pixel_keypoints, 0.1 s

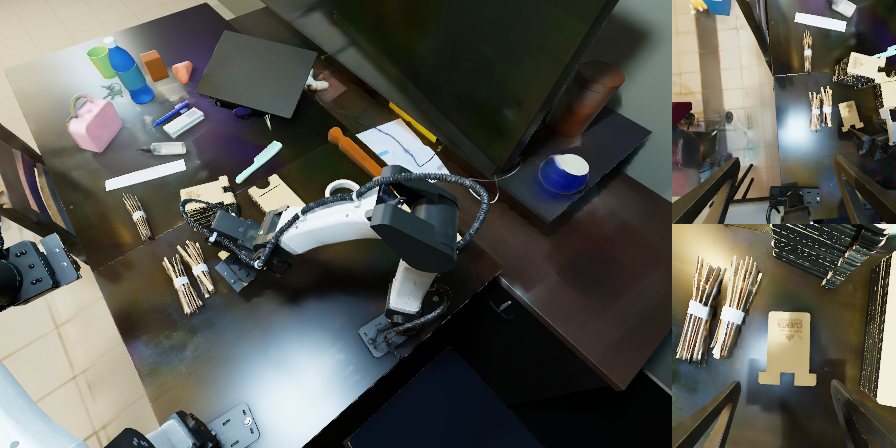R -198 80 780, -40 19 90, 65 -64 42, 94. L -424 82 492, -25 13 96, 83 -47 29, 94. Camera 767, 1 -53 -85

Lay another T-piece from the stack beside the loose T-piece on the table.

R420507475390560465422497478 L144590500
